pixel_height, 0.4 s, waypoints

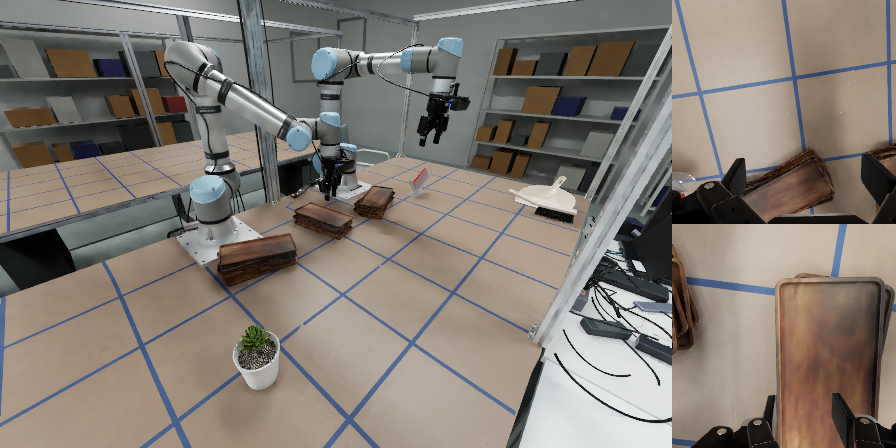R -23 458 1036, -1 100 0, -58 -1 -81, 47. L 343 238 1003, -7 100 1, -77 -5 -63, 87. Camera 592, 0 50 87, 100 0 0

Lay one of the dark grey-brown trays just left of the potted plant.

R333206080500500499475
